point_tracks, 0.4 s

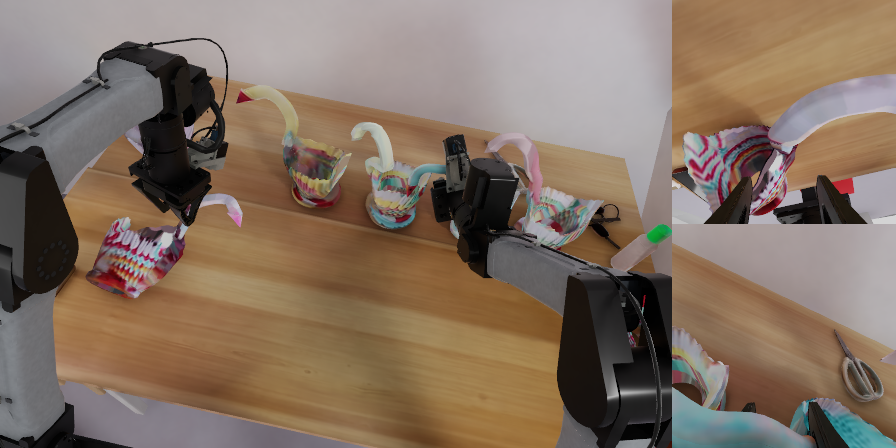R 220 -83 814, 3 -49 87, 97 -21 -15, 39. L -256 -18 697, -14 68 72, 86 44 -25, 47. Camera 715, 10 -56 -82
0: (468.2, 209.9, 0.710)
1: (437.3, 183.7, 0.819)
2: (468.7, 176.6, 0.810)
10: (166.6, 153.3, 0.610)
11: (193.6, 221.8, 0.688)
12: (161.4, 203.6, 0.705)

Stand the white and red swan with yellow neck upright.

0: (476.2, 218.0, 0.686)
1: (442.9, 190.3, 0.795)
2: (476.0, 183.1, 0.787)
10: (166.5, 153.4, 0.610)
11: (193.4, 221.6, 0.689)
12: (161.7, 203.8, 0.705)
